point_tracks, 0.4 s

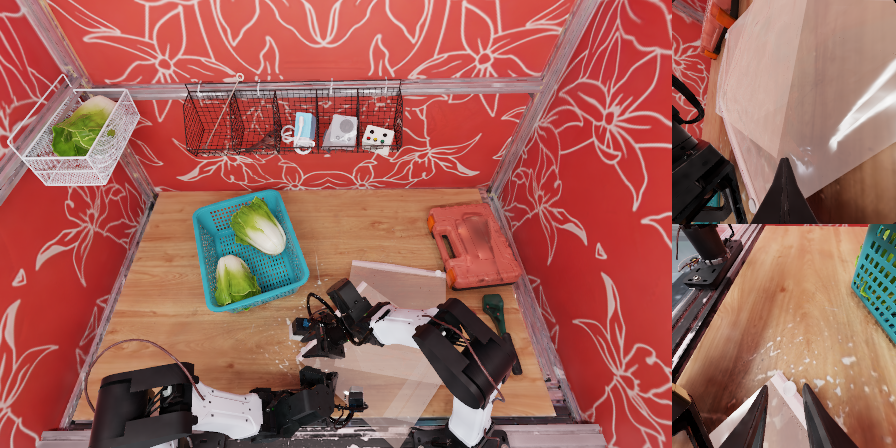R -70 299 876, -76 49 42, -15 -76 63, 36. L -7 360 854, 50 -11 86, 7 99 8, 0. Camera 913, -1 -61 -79
0: (345.2, 328.6, 0.826)
1: (308.2, 358.5, 0.858)
2: (305.9, 336.0, 0.894)
10: (304.0, 403.3, 0.751)
11: (333.3, 380.1, 0.855)
12: (332.6, 372.0, 0.853)

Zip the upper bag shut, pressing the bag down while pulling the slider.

0: (343.3, 329.9, 0.839)
1: (306.5, 358.4, 0.873)
2: (304.4, 336.4, 0.907)
10: (302.5, 404.1, 0.754)
11: (330.9, 381.9, 0.860)
12: (330.5, 373.8, 0.858)
